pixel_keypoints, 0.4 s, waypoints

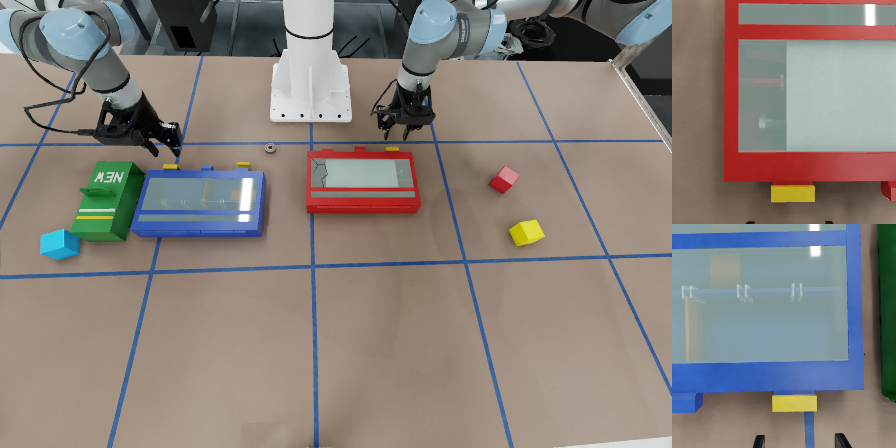R -448 -190 744, -5 41 91, -100 -1 -5, 52. L 170 -252 804, -5 42 91, -100 -1 -5, 52. Camera 704, 5 -42 -91

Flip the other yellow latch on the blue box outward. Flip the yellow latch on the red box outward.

R307356509346406507321405508 L568330513546378511568379511
